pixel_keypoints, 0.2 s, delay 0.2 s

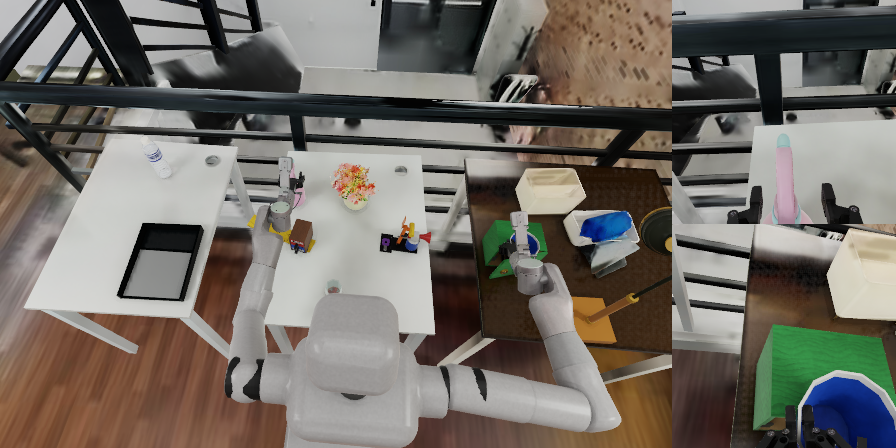R 570 61 1228, 23 -32 92, 96 -8 -26, 5. L -160 -180 1389, 5 -63 78, 100 5 -3, 50. Camera 1279, 0 -52 -85

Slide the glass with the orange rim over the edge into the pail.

R679560463667536466672536468 L446481464469459465446449470
